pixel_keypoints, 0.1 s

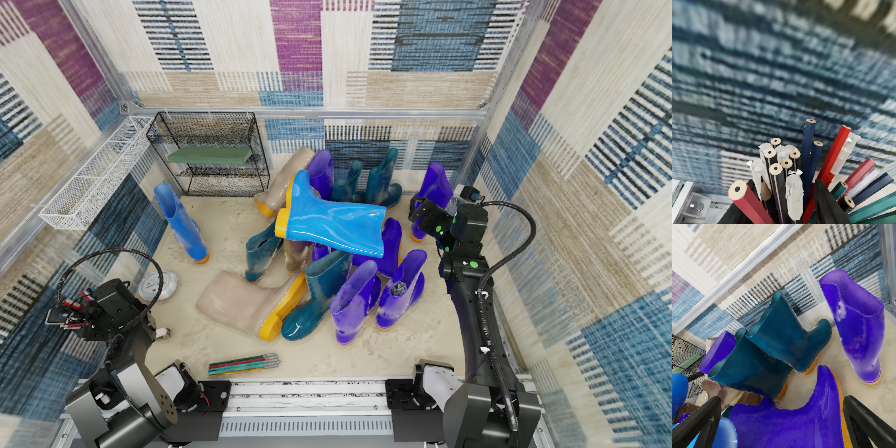R 242 -41 750, -14 -57 81, 82 40 42, 93. L -650 247 723, -96 15 24, -4 -92 39, 40. Camera 868, 1 -64 -77

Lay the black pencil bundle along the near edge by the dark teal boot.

R611517500 L283641503251631499245660505
